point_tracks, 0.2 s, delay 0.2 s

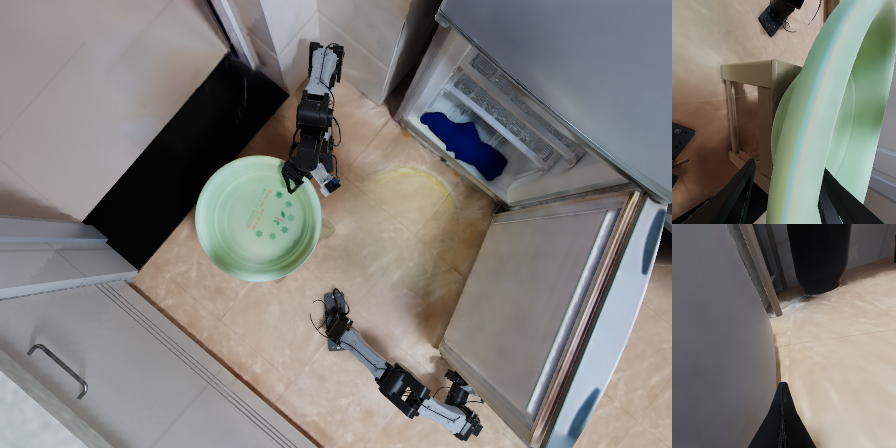R 433 430 1370, 48 -83 28, 79 55 28, 0. L -108 -110 1225, -28 63 73, -56 51 -66, 59. Camera 1529, 1 -5 -100
0: (457.8, 395.9, 1.337)
1: (471.0, 358.7, 1.368)
2: (475.4, 361.7, 1.373)
10: (307.3, 153.0, 1.138)
11: (288.8, 191.3, 1.199)
12: (306.0, 178.6, 1.251)

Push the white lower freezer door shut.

0: (445.1, 389.5, 1.328)
1: (458.3, 352.1, 1.360)
2: (462.7, 355.0, 1.366)
10: (307.4, 153.0, 1.137)
11: (288.8, 191.4, 1.198)
12: (306.2, 178.6, 1.251)
